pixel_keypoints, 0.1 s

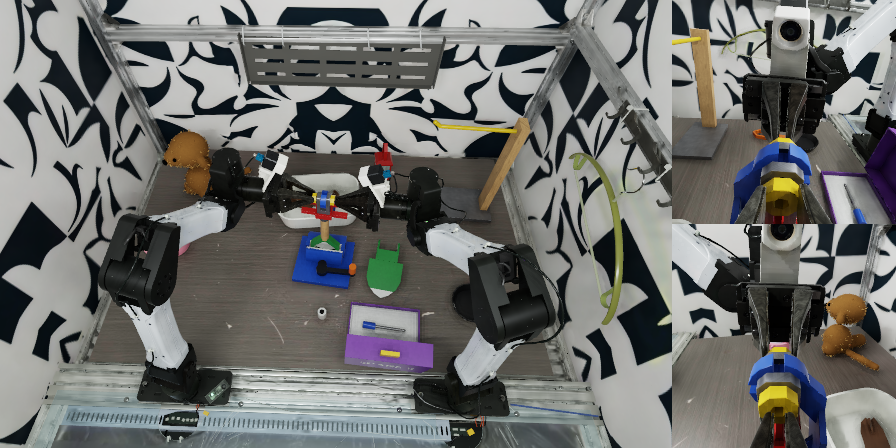R 11 -50 844, -99 -10 14, 16 -81 57, 7. L -60 -63 843, 99 12 -8, -15 79 -60, 21. Camera 925, 0 -57 -82

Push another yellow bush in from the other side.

R558471497503470499505459495 L422449500473462508475453493
